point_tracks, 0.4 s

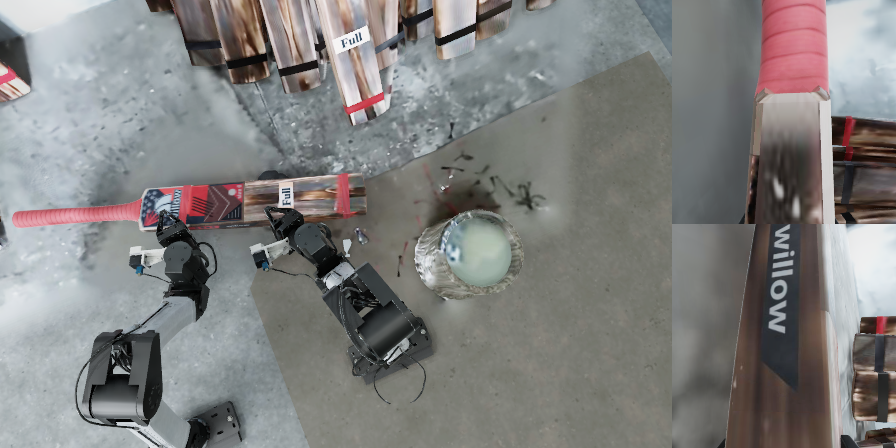R -160 -18 907, -73 -51 46, -6 -62 -78, 48. L -417 -16 906, -54 -74 41, -1 -48 -88, 30. Camera 947, 0 -18 -98
0: (304.9, 242.5, 0.852)
1: (273.8, 225.3, 0.933)
2: (268.5, 207.8, 0.880)
10: (185.2, 254.9, 0.857)
11: (162.7, 212.3, 0.884)
12: (171.1, 222.3, 0.928)

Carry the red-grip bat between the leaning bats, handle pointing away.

0: (303.8, 240.7, 0.842)
1: (271.0, 219.3, 0.913)
2: (266.6, 205.7, 0.865)
10: (181.9, 252.7, 0.843)
11: (157.5, 209.9, 0.865)
12: (165.1, 217.0, 0.902)
